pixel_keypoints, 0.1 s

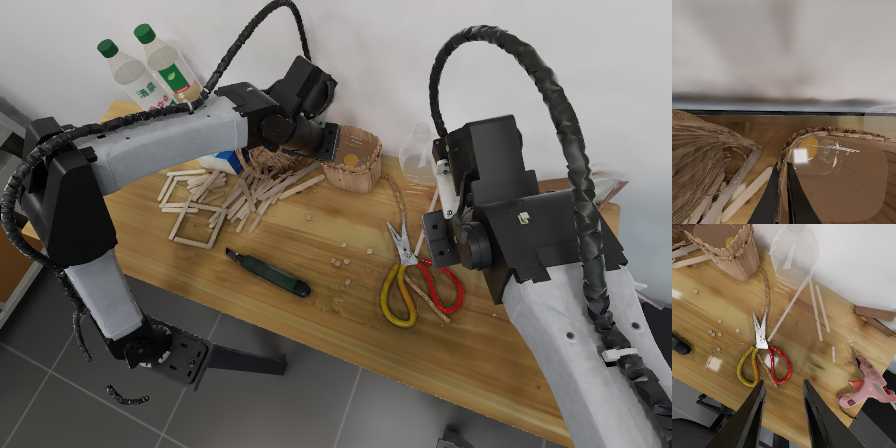R 162 10 502, 8 0 100, 97 -24 -8, 40. L -16 -151 717, 35 -3 94, 92 21 -34, 8. Camera 651, -17 -41 -90

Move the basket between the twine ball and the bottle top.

R643513500597517500636504500 L465368505497387506488385502
